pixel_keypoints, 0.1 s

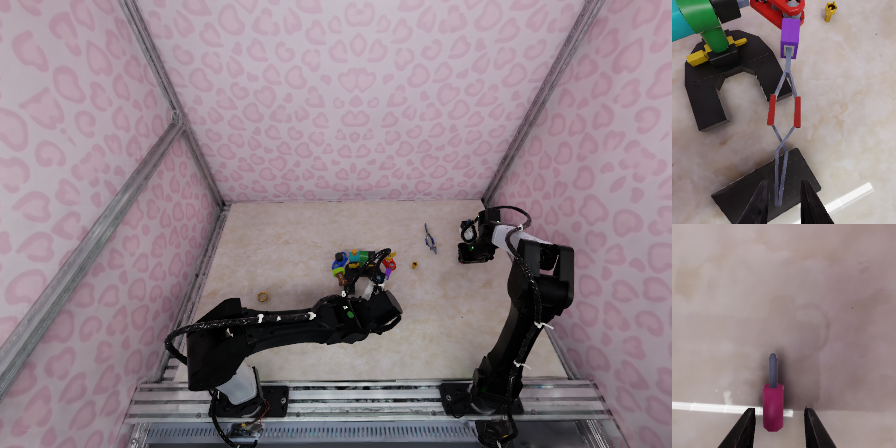R 464 126 1006, 0 42 91, 100 -6 3, 32. L 102 237 794, 29 6 95, 91 29 -30, 22. Camera 872, -1 -66 -75

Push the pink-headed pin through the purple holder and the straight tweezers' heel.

R642537506621555505632554505 L527641500542628502530621499
